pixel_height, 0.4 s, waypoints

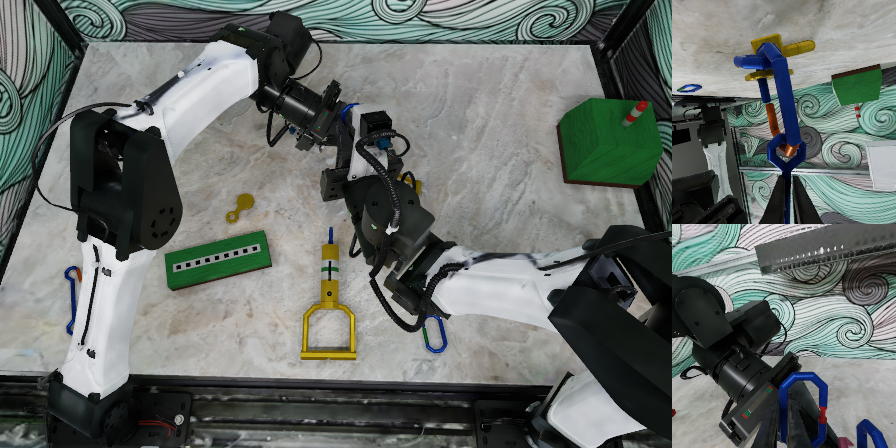R 5 484 370, -28 -3 96, 95 15 28, 6. L 31 557 396, 85 42 -33, 42 -17 89, 6. Camera 698, -2 91 42, 100 2 0

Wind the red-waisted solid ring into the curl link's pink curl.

R354137195499503500494 L362144142500500500494
